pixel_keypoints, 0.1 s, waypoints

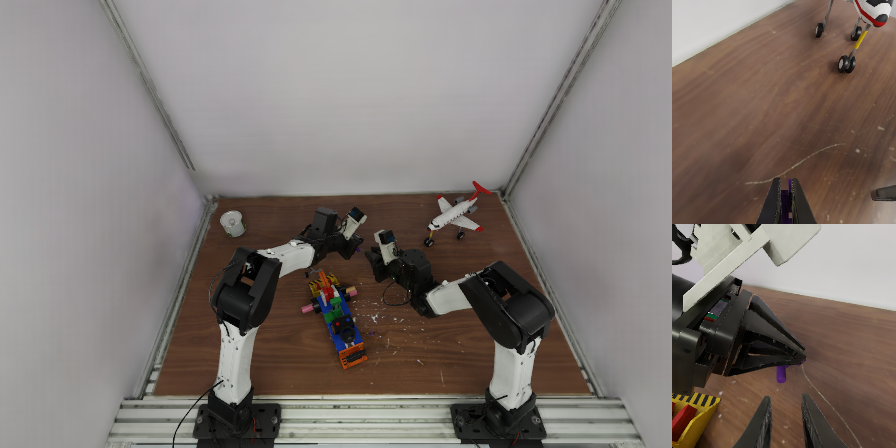R 106 86 942, -57 -40 72, 81 -39 43, 25. L 75 50 991, 70 -3 71, 60 56 -57, 8. Camera 879, -4 -64 -77

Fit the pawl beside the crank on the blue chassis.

R563572500528548497541537502 L499524476529520476525516470
